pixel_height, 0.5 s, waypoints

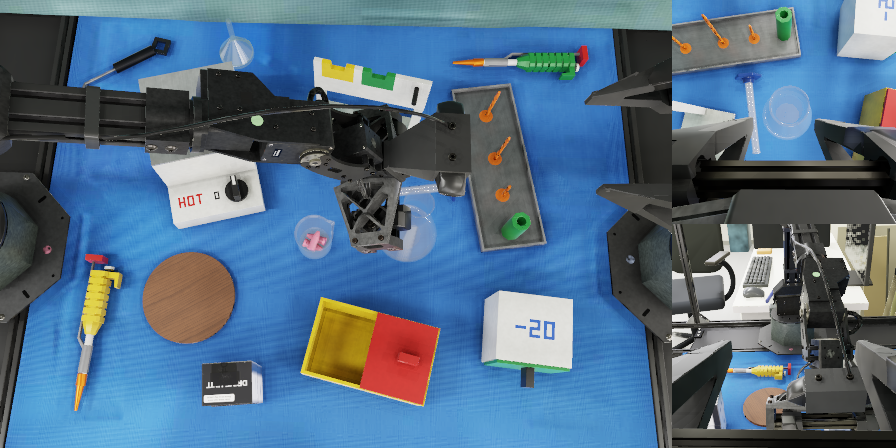R 203 401 177, -100 -5 2, 2 4 100, 67. L 86 669 224, 49 87 -1, -2 0 -100, 53. Camera 819, 1 96 27, 100 -1 0

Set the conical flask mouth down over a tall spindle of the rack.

R613141418500500500500 L417206122500501500501
